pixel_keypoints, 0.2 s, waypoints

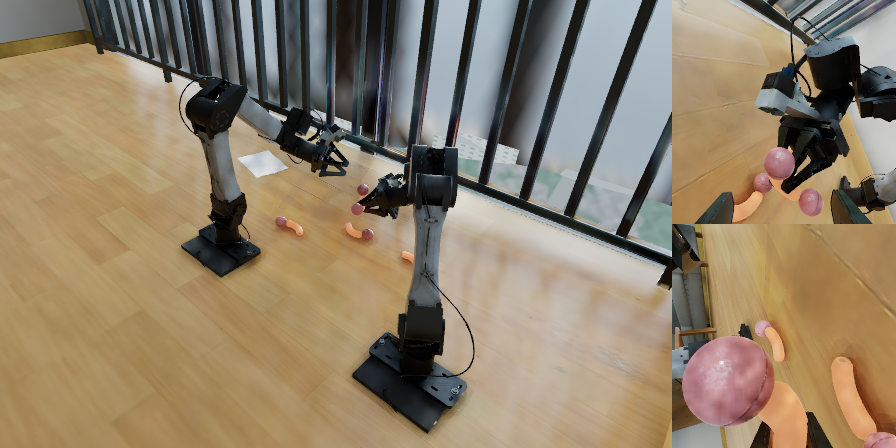R 76 -51 1274, -87 23 44, 45 73 51, 20. L 22 -163 1305, 91 42 -6, 9 -33 -94, 61. Camera 788, 1 -81 -58

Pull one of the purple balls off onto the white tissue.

R568452494527456499528465490 L472397502510412499509429492
